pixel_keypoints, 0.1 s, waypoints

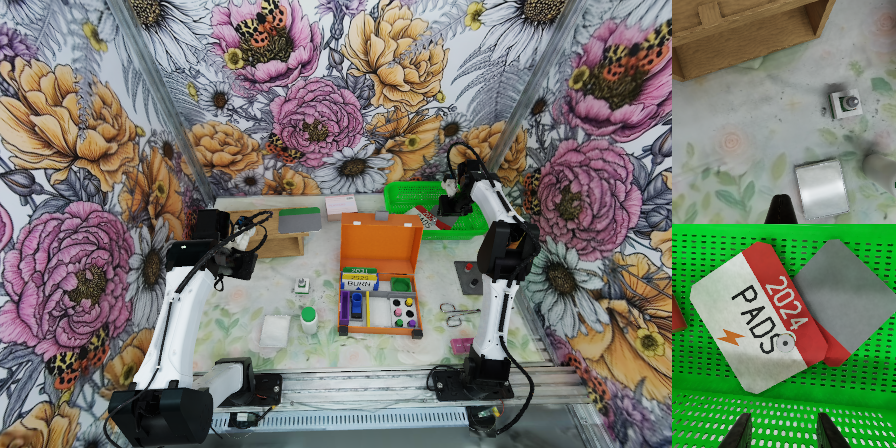R 393 -38 1025, -8 32 94, 100 -2 9, 39. L -237 110 752, 10 22 97, 97 18 -15, 0. Camera 881, 0 -65 -76

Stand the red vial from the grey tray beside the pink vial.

R636476440611487456632491447 L390555501416564500407561502
